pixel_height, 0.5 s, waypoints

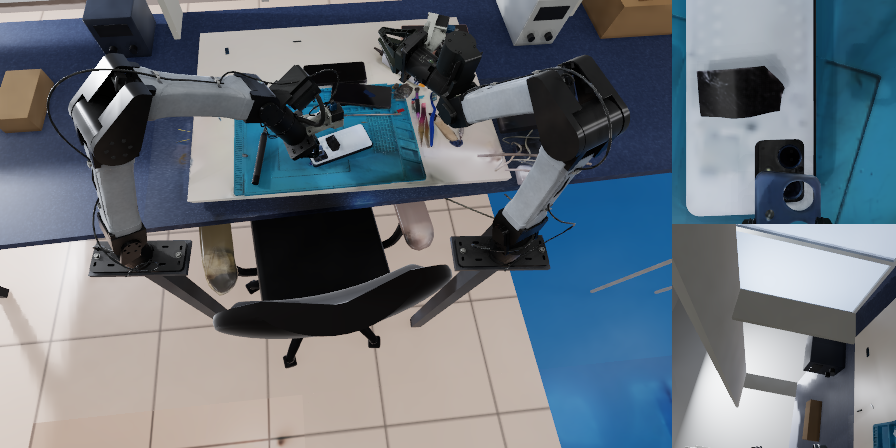R 110 583 696, -70 -3 71, 13 98 17, 23. L -47 761 530, 39 91 16, 38 0 -92, 26. Camera 815, 1 91 40, 100 -1 0

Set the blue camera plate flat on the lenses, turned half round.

R384037233500500500501 L316152037500500500494
